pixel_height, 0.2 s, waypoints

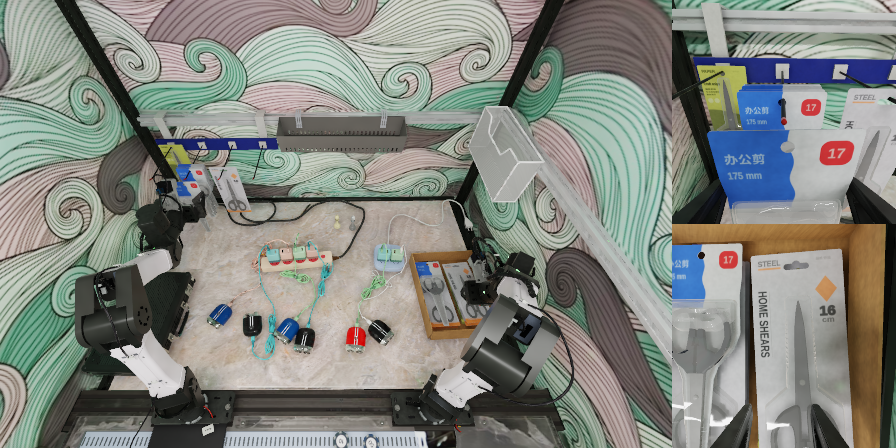R 401 813 397, -7 91 41, 100 5 6, 42. L -471 630 645, 2 4 100, 100 -1 -2, 84. Camera 883, -1 77 64, 100 1 0

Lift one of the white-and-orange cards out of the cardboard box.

R472289069516495494499 L188192259502499500495
